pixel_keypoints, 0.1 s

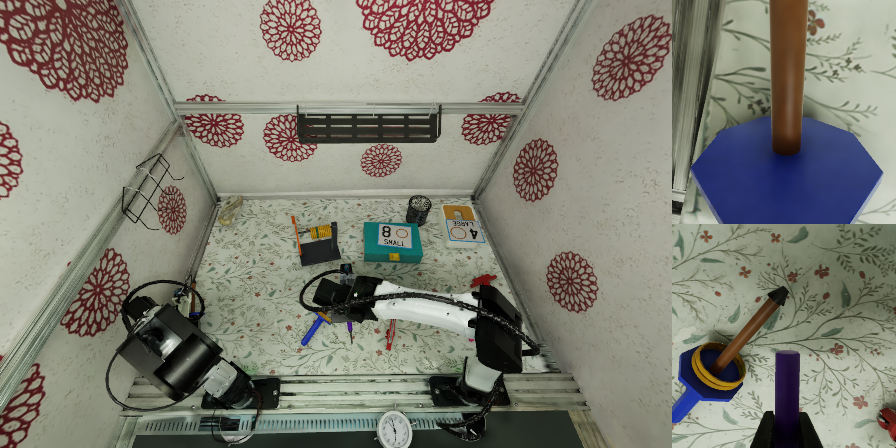R 33 242 796, -5 30 95, 99 -7 8, 12. L -442 323 851, -7 36 93, 98 -13 13, 19. Camera 885, 0 -64 -77

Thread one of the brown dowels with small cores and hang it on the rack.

R512607504503599509510598508 L338657500361656499353658501
